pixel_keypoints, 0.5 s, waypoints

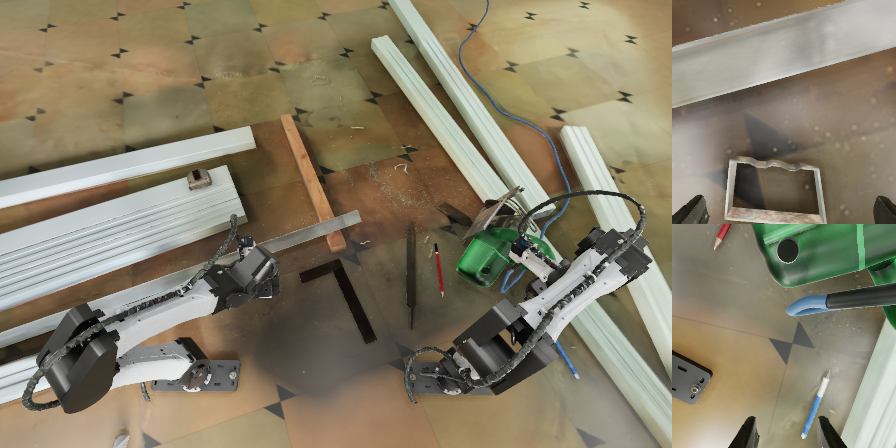R 429 150 784, -5 38 92, 83 -50 24, 37. L -204 146 939, -1 4 100, 99 -10 2, 92. Camera 932, 0 -53 -85

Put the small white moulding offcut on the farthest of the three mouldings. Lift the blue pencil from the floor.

R789637549744652550764640535 L408599502442586503395593499
